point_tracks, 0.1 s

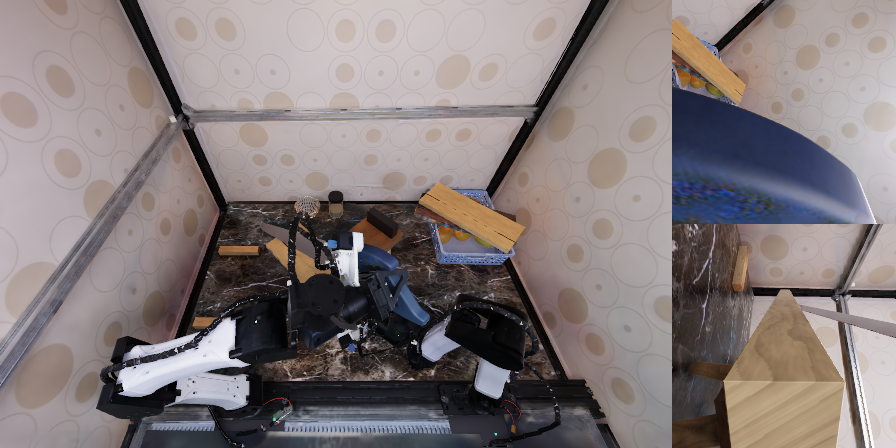R 29 213 805, -78 -47 41, -1 -64 -77, 19. L 108 95 501, 82 -34 46, 43 -18 -89, 28. Camera 891, -1 -65 -76
0: (381.0, 323.4, 0.755)
1: (345.9, 300.6, 0.819)
2: (346.0, 294.7, 0.790)
10: (342.3, 308.7, 0.446)
11: (404.6, 276.3, 0.480)
12: (388.0, 276.5, 0.523)

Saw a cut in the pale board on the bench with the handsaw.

0: (381.1, 324.0, 0.758)
1: (346.2, 299.8, 0.815)
2: (346.3, 296.8, 0.800)
10: (342.6, 315.0, 0.456)
11: (398.9, 280.7, 0.499)
12: (392.5, 280.7, 0.517)
